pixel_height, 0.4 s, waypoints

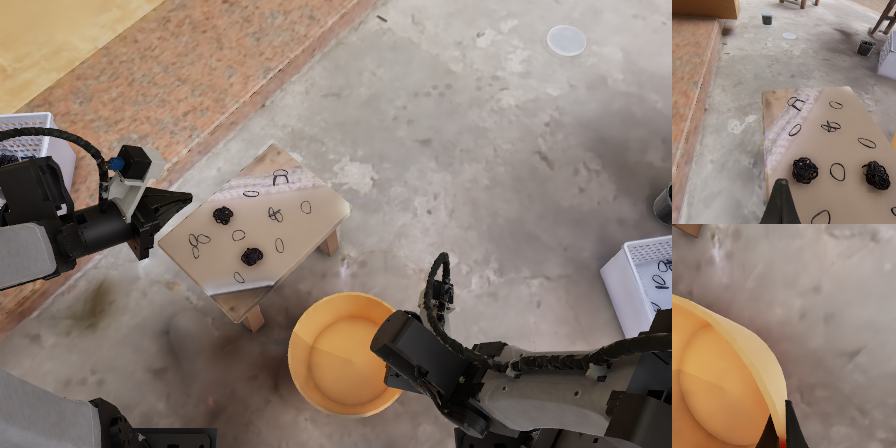R 100 767 140, -18 93 33, 95 25 -16, 3. L -214 646 335, 74 41 54, 62 -7 -78, 0. Camera 862, 0 91 42, 100 0 0

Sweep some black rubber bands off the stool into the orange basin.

R384360106504511502497 L191206195506504498500
